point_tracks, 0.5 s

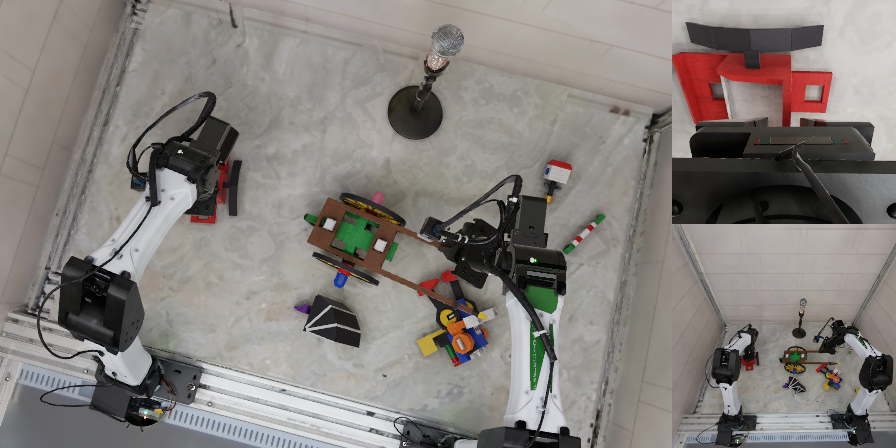R 197 42 987, -45 -9 89, -42 90 -12, 10. L -271 -59 1085, -25 9 96, -5 99 -11, 27. Camera 1139, 0 -13 -99
0: (493.8, 257.3, 0.881)
1: (449.6, 240.2, 0.989)
2: (443.0, 255.3, 0.985)
10: (198.5, 183.9, 0.969)
11: (197.2, 205.7, 1.083)
12: (199.0, 182.1, 1.088)

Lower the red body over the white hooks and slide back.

0: (493.8, 257.5, 0.880)
1: (448.6, 242.8, 0.988)
2: (444.2, 253.0, 0.986)
10: (198.6, 184.2, 0.972)
11: (197.5, 199.8, 1.086)
12: (198.3, 189.8, 1.088)
